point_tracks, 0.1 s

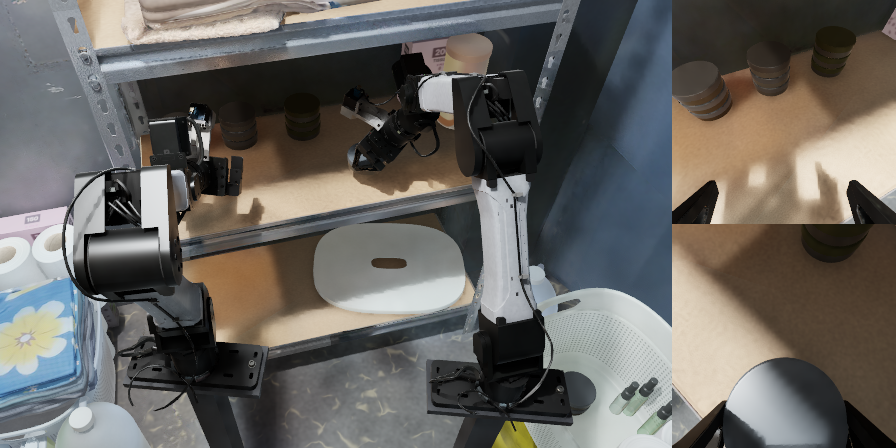R 64 -139 1154, -49 34 80, 52 -62 58, 78. L -222 -105 1045, 13 -25 96, 99 13 -10, 95. Camera 823, 0 -67 -74
0: (402.9, 126.3, 1.058)
1: (355.5, 168.4, 1.125)
2: (379.6, 141.4, 1.183)
10: (188.9, 177.4, 0.930)
11: (244.5, 169.8, 1.039)
12: (183.7, 162.6, 1.051)

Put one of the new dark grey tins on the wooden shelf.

0: (376.5, 116.8, 1.073)
1: (336.4, 153.3, 1.154)
2: (354.5, 136.8, 1.190)
10: (188.8, 177.4, 0.930)
11: (244.5, 169.8, 1.039)
12: (183.7, 162.5, 1.051)
